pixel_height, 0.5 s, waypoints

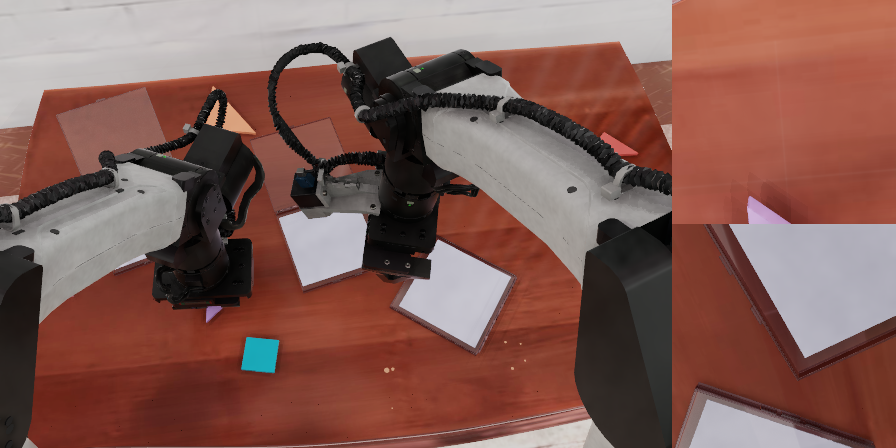R 67 618 308, -5 100 1, 14 0 99, 93. L -139 688 262, 0 100 -1, 100 0 5, 25. Camera 705, 0 89 46, 100 0 0

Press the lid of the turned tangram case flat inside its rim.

R393234087502501500501 L218296017501500499475
